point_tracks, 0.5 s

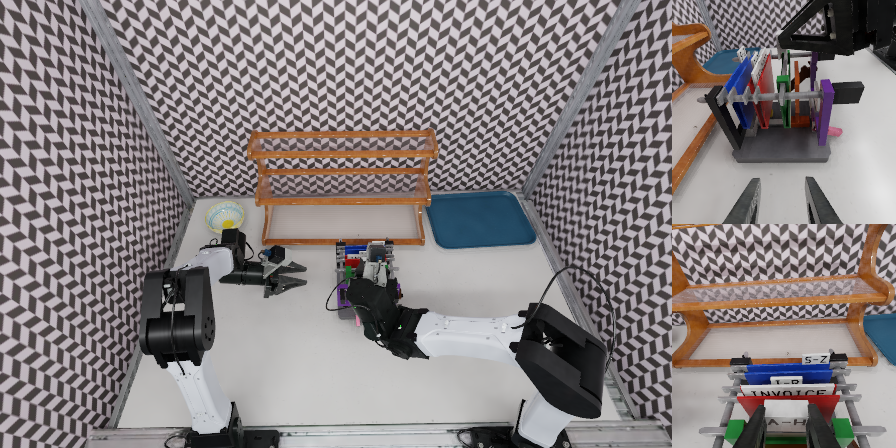R 76 94 826, -3 -59 81, 100 2 5, 29. L -86 129 872, 96 9 25, 7 82 -57, 33. Camera 875, -2 -63 -77
0: (374.2, 302.9, 0.729)
1: (358.0, 263.6, 0.825)
2: (378.6, 264.0, 0.827)
10: (252.3, 273.1, 0.842)
11: (301.7, 285.7, 0.857)
12: (301.4, 266.4, 0.887)

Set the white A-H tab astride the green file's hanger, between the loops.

0: (374.4, 305.1, 0.734)
1: (364.3, 265.8, 0.831)
2: (372.6, 265.9, 0.832)
10: (252.3, 273.2, 0.842)
11: (301.7, 285.7, 0.857)
12: (301.4, 266.4, 0.887)
